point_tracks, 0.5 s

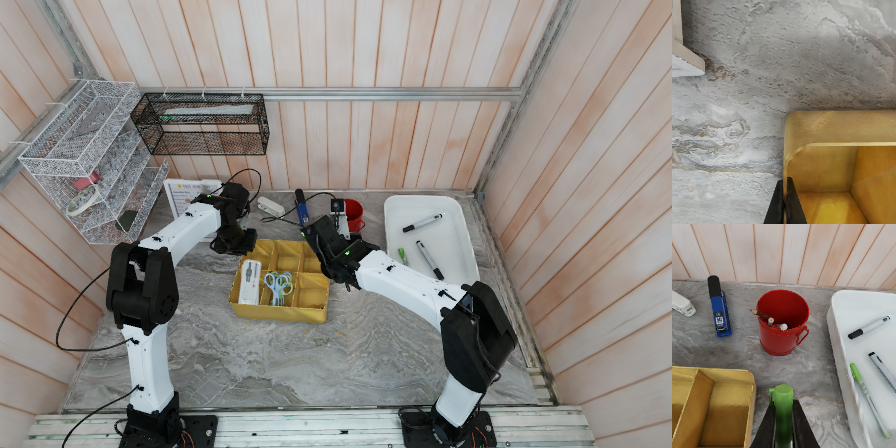R 18 33 856, 11 -27 96, 99 -2 -12, 12. L -264 81 977, 3 48 88, 100 5 -6, 3. Camera 878, 0 -64 -77
0: (338.5, 254.0, 0.742)
1: (337.0, 237.3, 0.858)
2: (349.7, 237.0, 0.854)
10: (231.8, 233.1, 0.871)
11: (248.1, 252.2, 0.976)
12: (240.3, 251.8, 0.977)

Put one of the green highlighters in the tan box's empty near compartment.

0: (318.3, 267.6, 0.713)
1: (321.0, 241.6, 0.823)
2: (329.2, 242.0, 0.821)
10: (232.1, 235.0, 0.872)
11: (247.2, 254.7, 0.976)
12: (240.3, 254.2, 0.977)
